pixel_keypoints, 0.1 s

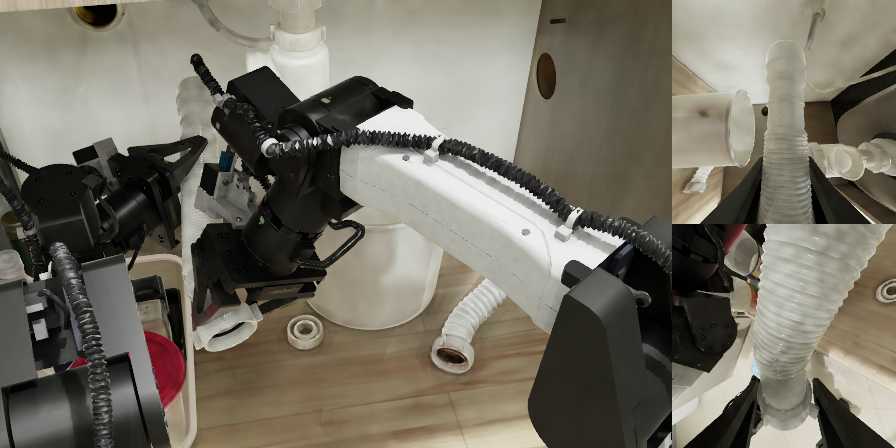R -102 81 681, -49 66 57, 75 -2 67, 54. L -150 -70 799, 60 -59 54, -6 -70 -71, 40. Camera 772, 0 -76 -65

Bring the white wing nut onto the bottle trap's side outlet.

R427518485370622540399602498 L272482502354376518359399481
